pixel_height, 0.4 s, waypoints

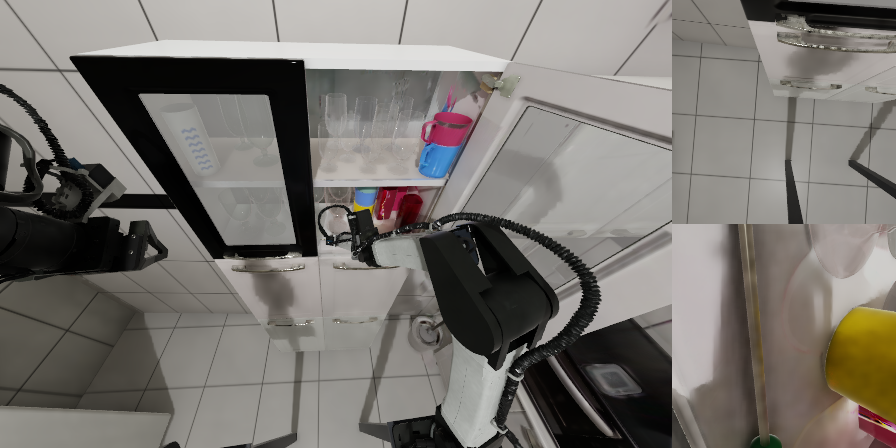R 97 540 445, 6 70 72, 6 -72 69, 15. L -325 272 188, -4 88 47, 99 -2 12, 94. Camera 582, 1 72 70, 100 -2 0

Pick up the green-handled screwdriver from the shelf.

R361244024497498498501 L128255311
